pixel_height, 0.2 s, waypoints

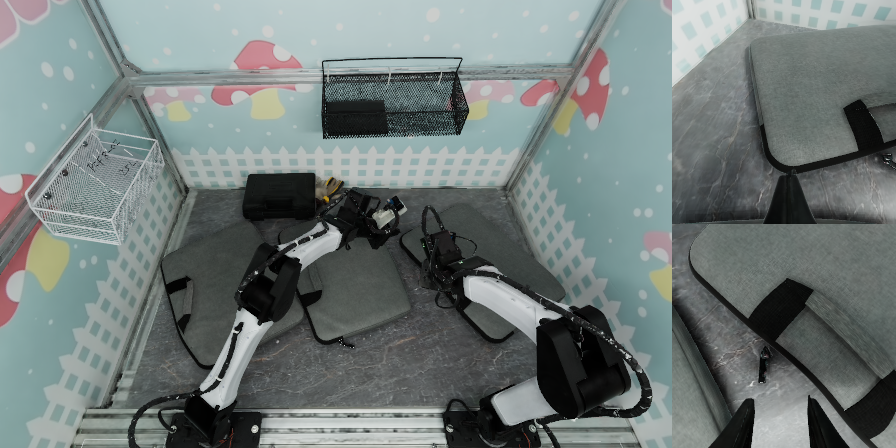R 265 805 464, 11 86 49, 97 2 -25, 34. L 170 799 614, 81 51 27, 33 -1 -95, 0. Camera 886, 0 78 63, 100 0 0

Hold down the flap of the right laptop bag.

R433277078501505497501 L399235079499506500500
